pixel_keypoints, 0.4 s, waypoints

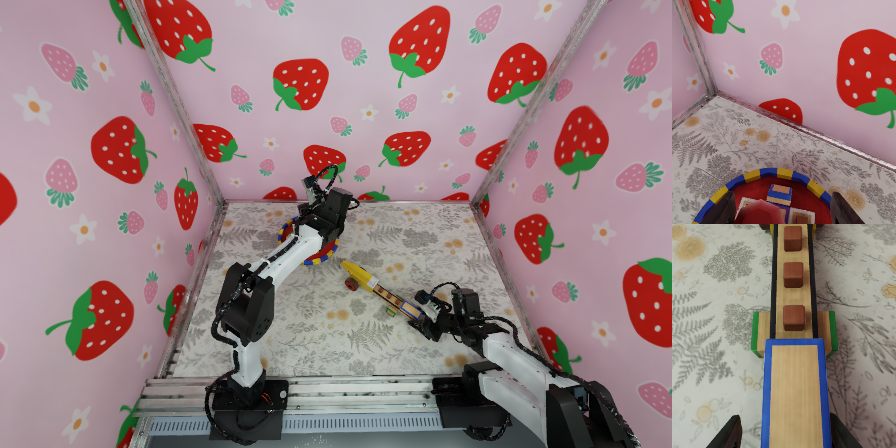R 251 295 871, -61 10 78, 60 -59 54, 49. L -87 -68 870, -44 -42 79, 88 -38 29, 56. Camera 904, 2 -63 -78

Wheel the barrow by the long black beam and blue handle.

R611645504571648504583619507 L484483528475458525453475512
